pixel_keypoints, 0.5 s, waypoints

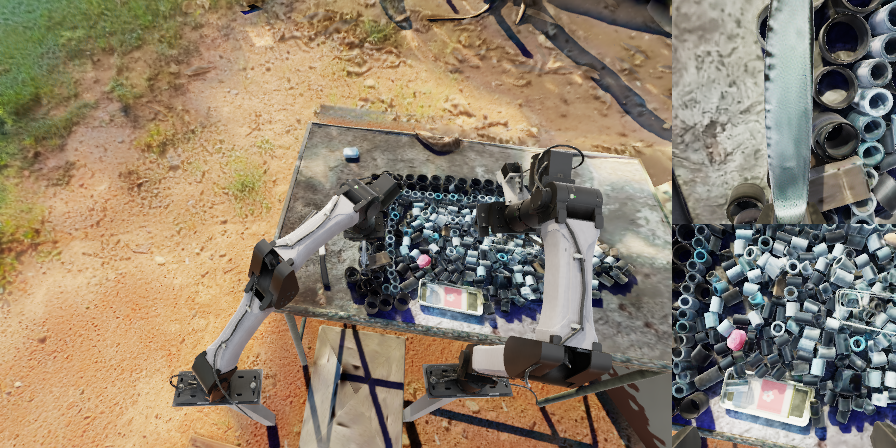R 361 -3 794, -3 12 99, 100 -2 3, 92. L 78 33 985, 10 35 93, 100 -4 -9, 15. Camera 955, 0 -55 -83

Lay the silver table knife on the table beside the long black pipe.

R690486500 L505479520510499522502500520
